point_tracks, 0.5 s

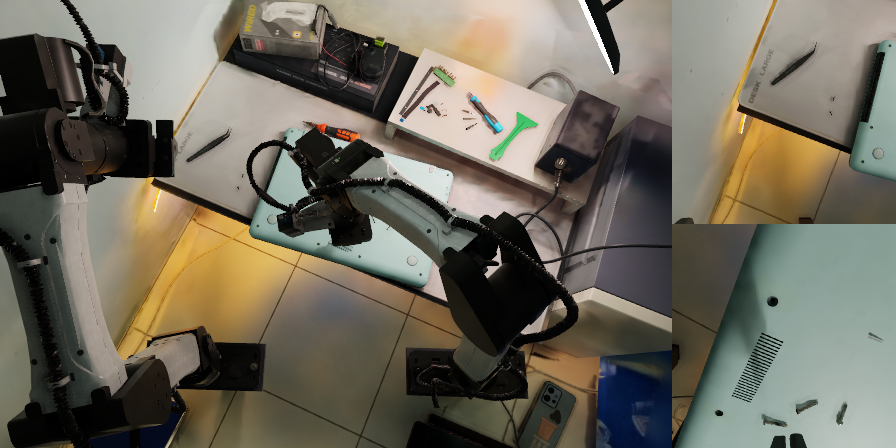R 19 8 859, 0 32 95, -16 -94 32, 3. L -265 -102 636, 0 -17 99, 100 3 0, 94. Camera 892, 1 -30 -95
0: (348.1, 204.6, 0.746)
1: (347.5, 234.7, 0.856)
2: (345.4, 222.8, 0.863)
10: (89.7, 148.1, 0.518)
11: (178.8, 148.0, 0.636)
12: (92.6, 145.5, 0.636)

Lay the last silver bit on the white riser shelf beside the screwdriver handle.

0: (351.0, 201.3, 0.730)
1: (348.9, 230.8, 0.841)
2: (347.1, 220.0, 0.847)
10: (89.7, 148.1, 0.518)
11: (178.9, 148.0, 0.636)
12: (92.7, 145.5, 0.636)
